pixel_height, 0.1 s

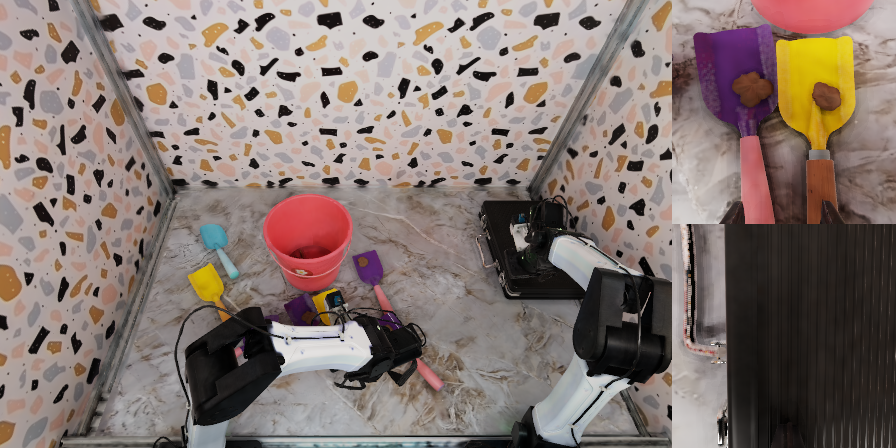R 464 801 539, 17 91 37, 98 -19 1, 0. L 2 801 357, -30 74 60, 91 4 41, 36. Camera 876, 0 76 65, 100 0 0

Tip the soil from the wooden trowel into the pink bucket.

R516275057495500502500 L341341079507499509499
